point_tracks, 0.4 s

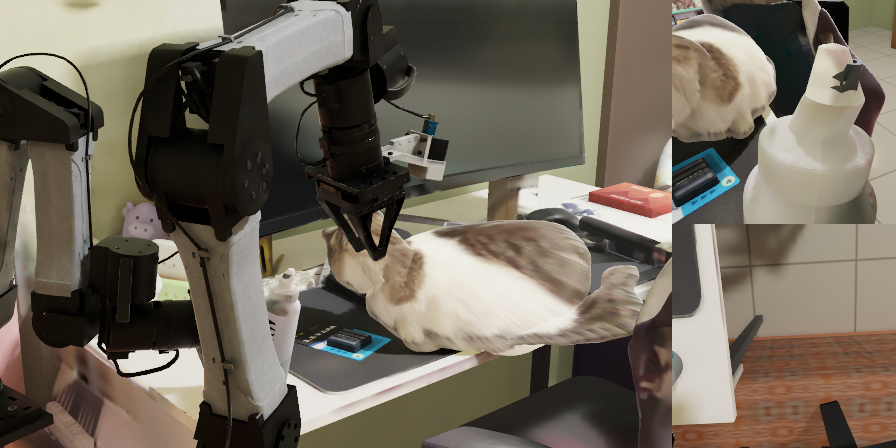R 35 22 1055, 16 89 43, 57 27 -77, 29. L -79 117 1191, 93 0 36, 33 41 -85, 41. Camera 578, 0 -95 -30
0: (352.0, 140.2, 1.004)
1: (355.2, 238.0, 1.074)
2: (382.9, 251.1, 1.036)
10: (171.3, 324.8, 1.148)
11: (277.0, 334.0, 1.165)
12: (263.5, 309.1, 1.217)

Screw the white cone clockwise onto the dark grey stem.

0: (355.8, 140.4, 1.003)
1: (362.9, 238.0, 1.073)
2: (391.8, 249.8, 1.035)
10: (177.0, 336.9, 1.128)
11: (276.8, 326.2, 1.179)
12: (255.5, 310.6, 1.215)
